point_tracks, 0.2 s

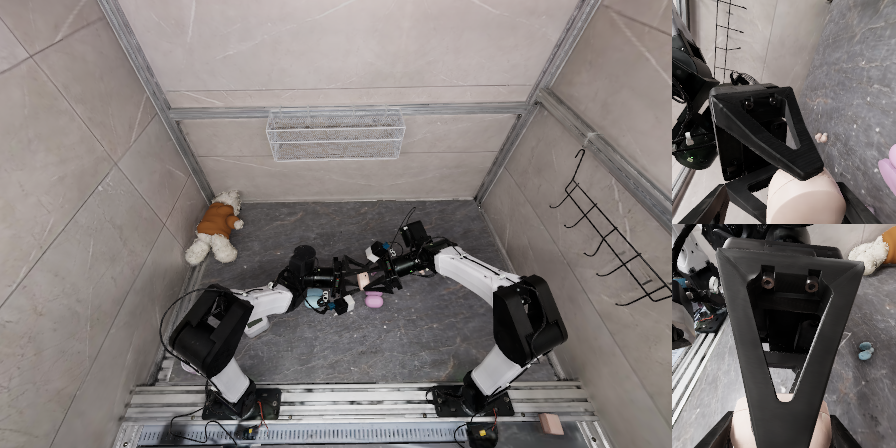R 88 159 786, -90 38 21, -9 -64 77, 60. L 75 154 778, 99 4 14, -11 81 58, 69. Camera 875, -1 -63 -77
0: (406.0, 264.4, 0.760)
1: (369.0, 290.5, 0.755)
2: (364.1, 268.6, 0.816)
10: (320.5, 277.2, 0.762)
11: (359.7, 288.3, 0.804)
12: (365.0, 266.6, 0.752)

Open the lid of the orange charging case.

0: (405.7, 265.5, 0.767)
1: (368.8, 289.6, 0.770)
2: (365.2, 272.3, 0.821)
10: (312.5, 273.5, 0.751)
11: (352.8, 284.8, 0.794)
12: (357.6, 263.0, 0.740)
